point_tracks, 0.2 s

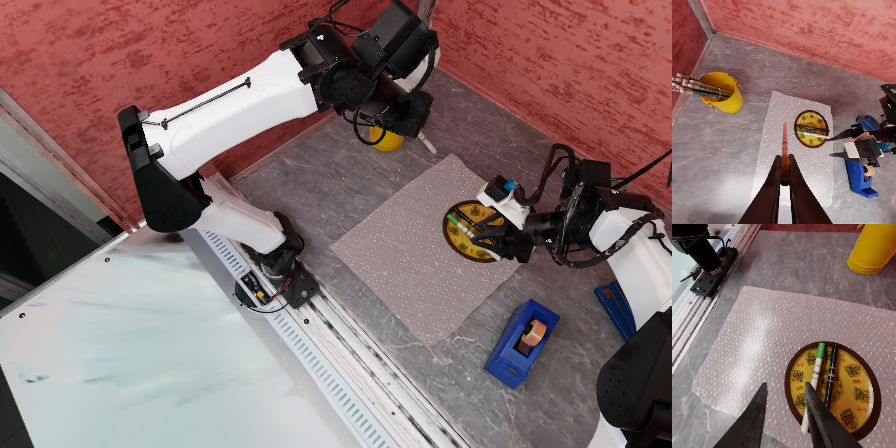R 279 18 701, -63 8 77, 52 -69 50, 39. L 134 -173 613, 57 2 82, 74 44 -52, 9. Camera 738, -2 -49 -87
0: (548.1, 228.9, 0.609)
1: (475.8, 244.3, 0.687)
2: (485.7, 222.9, 0.716)
10: (382.6, 100.1, 0.514)
11: (422.9, 123.7, 0.605)
12: (408.4, 118.7, 0.620)

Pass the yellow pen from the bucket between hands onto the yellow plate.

0: (556.3, 231.7, 0.583)
1: (477.5, 245.1, 0.652)
2: (485.6, 220.2, 0.681)
10: (384.7, 119.0, 0.520)
11: (427.8, 143.0, 0.606)
12: (417.9, 140.1, 0.618)
